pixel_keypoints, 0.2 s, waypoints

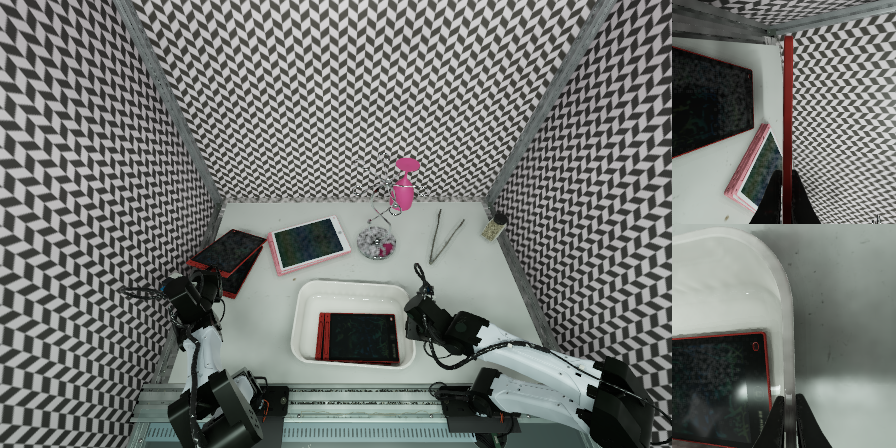R 223 295 834, -15 23 96, 98 19 11, 8. L -359 131 842, -11 -50 86, 12 -86 -49, 5. Camera 910, -1 -63 -78

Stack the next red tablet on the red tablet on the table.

R594664499571661495577661495 L366609534372560525373566520
